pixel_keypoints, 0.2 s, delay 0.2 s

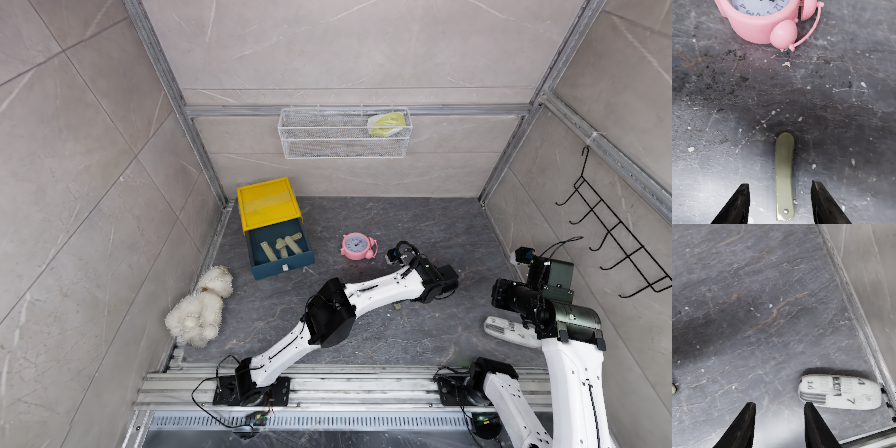R 429 170 700, 17 3 98, 97 19 -17, 33. L 185 192 865, -20 12 97, 93 -29 23, 40. Camera 875, -1 -65 -76

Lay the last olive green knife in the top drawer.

R690616500657595499675601501 L576604524568593522549604519
